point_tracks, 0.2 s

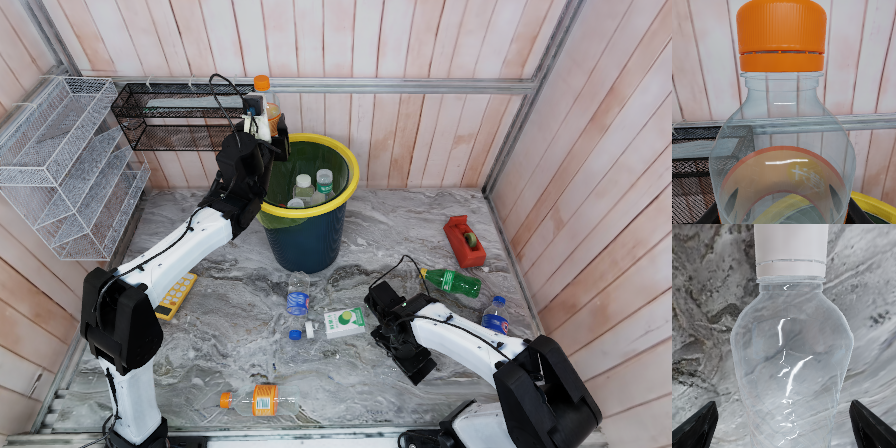R 149 305 838, 9 58 81, 62 61 -50, 91. L -146 -223 778, 6 -84 53, 100 6 -2, 56. Camera 874, 1 -64 -77
0: (404.6, 340.1, 0.741)
1: (384.6, 338.3, 0.866)
2: (418.7, 376.4, 0.811)
10: (257.8, 161.8, 0.714)
11: (285.5, 120.4, 0.777)
12: (249.8, 118.5, 0.779)

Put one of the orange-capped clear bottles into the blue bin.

0: (404.0, 340.6, 0.749)
1: (384.1, 338.5, 0.874)
2: (417.8, 376.3, 0.820)
10: (258.2, 164.3, 0.723)
11: (279.6, 122.7, 0.786)
12: (256.2, 121.5, 0.787)
